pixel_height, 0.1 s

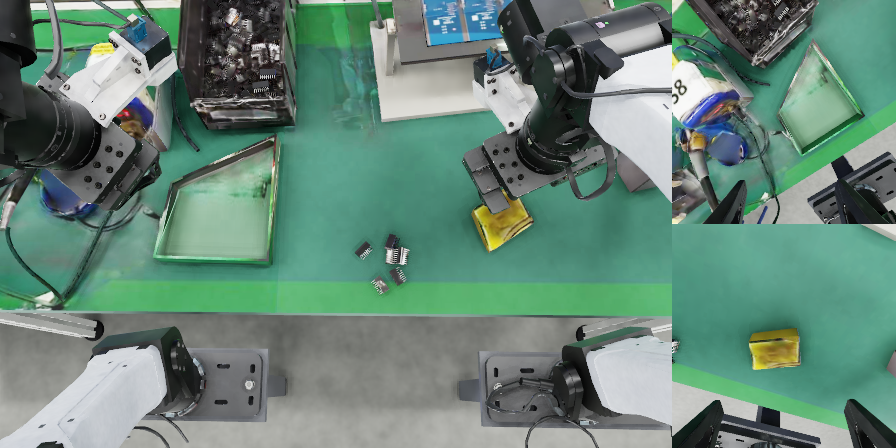R 171 606 222, 1 100 0, 91 -1 40, 89. L -235 504 220, 9 97 24, 77 9 -63, 67. Camera 712, -6 96 28, 100 6 0

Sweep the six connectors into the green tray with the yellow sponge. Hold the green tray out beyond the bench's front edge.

R511191081493495498499 L140170192498520504495
